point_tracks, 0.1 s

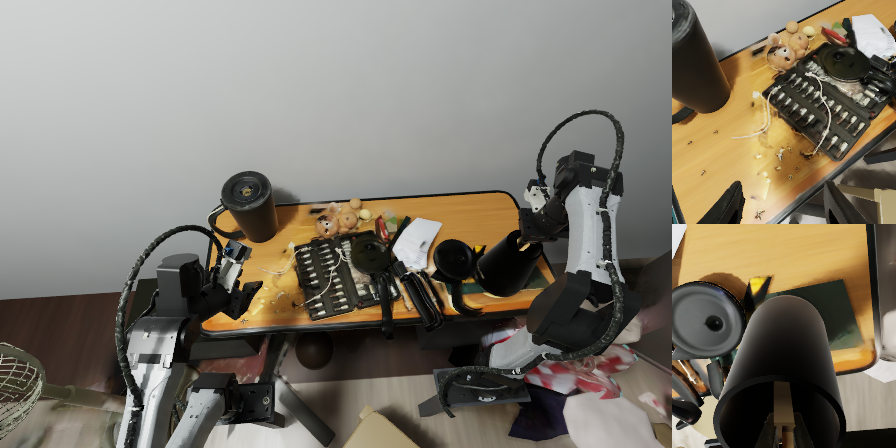R 451 35 818, 4 44 90, 99 7 -8, 10. L -187 118 745, 41 -20 89, 86 42 -29, 52. Camera 923, -3 -54 -84
0: (554.7, 215.3, 0.711)
1: (521.2, 238.5, 0.820)
2: (534.6, 239.5, 0.817)
10: (206.9, 302.0, 0.638)
11: (261.7, 287.4, 0.734)
12: (235.3, 271.6, 0.755)

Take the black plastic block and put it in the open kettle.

0: (551.3, 218.0, 0.724)
1: (521.4, 242.2, 0.831)
2: (530.1, 242.9, 0.829)
10: (207.1, 302.1, 0.638)
11: (261.8, 287.5, 0.734)
12: (235.3, 271.6, 0.755)
